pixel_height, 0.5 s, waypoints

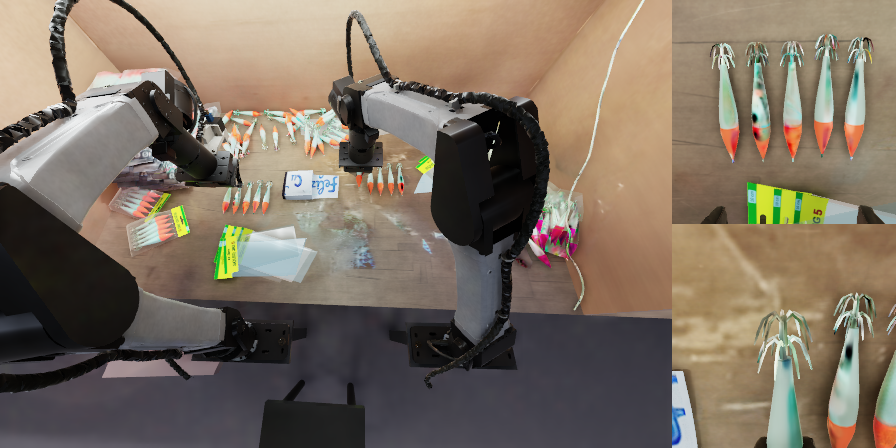R 40 518 375, 1 99 11, 100 0 -5, 15. L -271 447 303, 1 98 19, 100 0 -5, 60. Camera 568, -4 91 40, 100 4 0

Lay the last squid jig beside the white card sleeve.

R360176032501498500493 L226183120
